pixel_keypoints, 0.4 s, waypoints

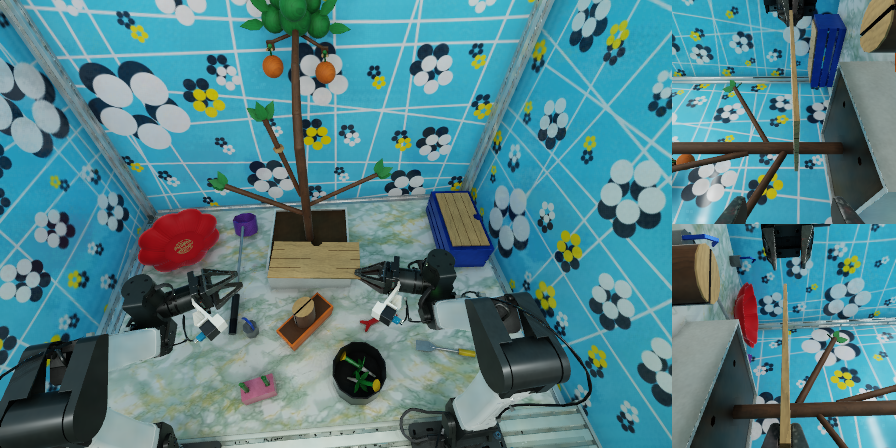R 56 120 746, -99 -12 12, -1 -68 -73, 5. L -236 133 727, 91 -31 26, 1 65 76, 45. Camera 839, -1 -65 -76

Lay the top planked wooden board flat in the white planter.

R568578500517575489518569496 L347613500403596504396572497
